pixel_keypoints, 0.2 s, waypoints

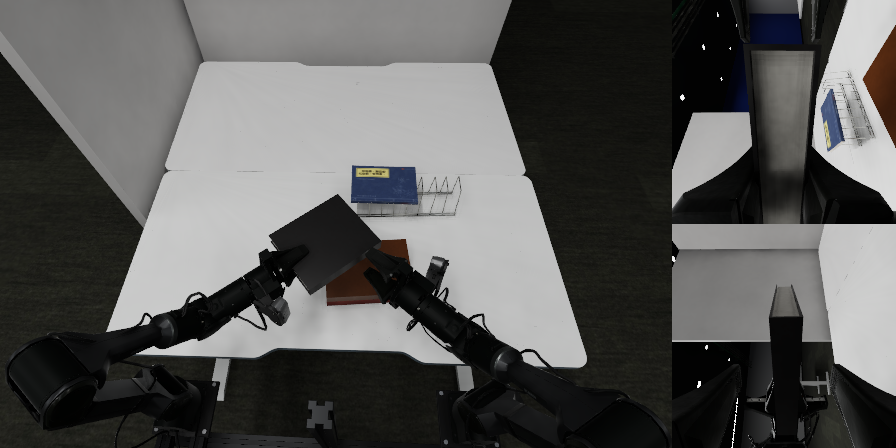R 73 80 763, -72 -57 39, 1 55 84, 77. L -67 64 777, 81 -50 30, 2 54 84, 27. Camera 964, -2 -55 -84

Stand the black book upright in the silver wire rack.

R585619500538542497535577503 L416596502467551490467544520
